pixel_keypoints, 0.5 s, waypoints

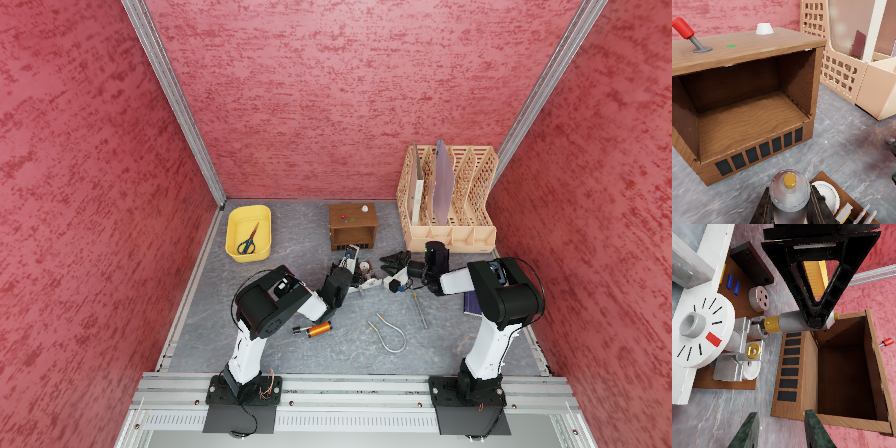R 166 137 948, -85 -10 51, -18 -86 -47, 30. L 60 122 938, 36 -54 76, 92 31 -22, 23. Camera 891, 1 -63 -77

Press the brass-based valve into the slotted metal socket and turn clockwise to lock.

R582568500548565497547552503 L505588499525556494516550493
